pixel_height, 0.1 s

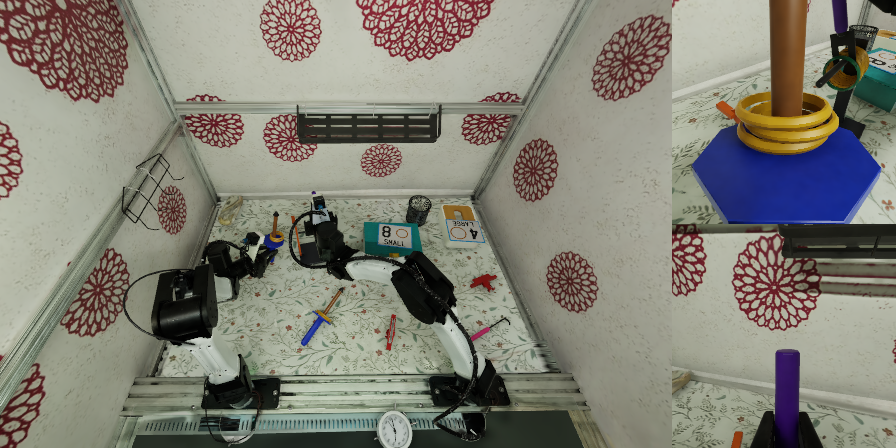R -66 655 618, -25 -5 97, 97 0 25, 12. L -214 770 523, 65 25 72, 74 -1 -67, 19. Camera 885, 0 77 64, 100 0 0

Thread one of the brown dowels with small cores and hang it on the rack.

R316206228500500500488 L272251115500500500481
